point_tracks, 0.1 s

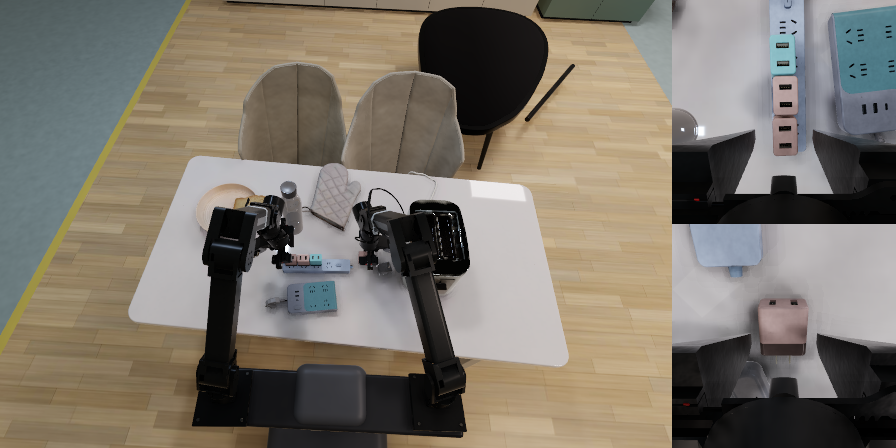R 106 107 1216, 2 51 86, 3 -86 51, 56. L -145 94 1138, 27 50 82, -2 86 -51, 53. Camera 1131, 2 -51 -86
0: (368.9, 238.4, 1.113)
1: (367.0, 265.2, 1.197)
2: (366.7, 245.3, 1.235)
10: (275.8, 235.6, 1.039)
11: (290.0, 263.5, 1.119)
12: (291.9, 243.1, 1.156)

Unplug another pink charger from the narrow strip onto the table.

0: (363.5, 232.2, 1.069)
1: (362.7, 260.1, 1.153)
2: (360.5, 240.6, 1.190)
10: (275.8, 235.6, 1.039)
11: (290.0, 263.7, 1.119)
12: (292.0, 242.9, 1.157)
